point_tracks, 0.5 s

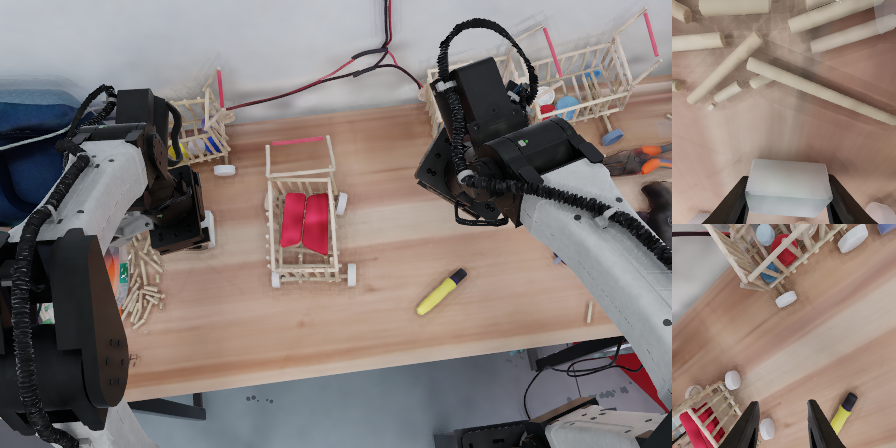R 139 -56 738, -7 -3 100, 86 51 7, 34. L -195 5 842, 16 32 93, -23 -91 35, 53. Camera 816, 0 -33 -94
0: (478.8, 173.2, 0.618)
1: (430.2, 167.1, 0.736)
2: (467.7, 189.8, 0.740)
10: (159.8, 196.7, 0.730)
11: (193.3, 204.3, 0.855)
12: (201.0, 251.4, 0.830)

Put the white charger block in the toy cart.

0: (490.1, 173.5, 0.624)
1: (437.2, 175.1, 0.742)
2: (474.0, 198.6, 0.745)
10: (162.8, 213.0, 0.663)
11: (187.4, 192.1, 0.784)
12: (184.5, 243.7, 0.782)
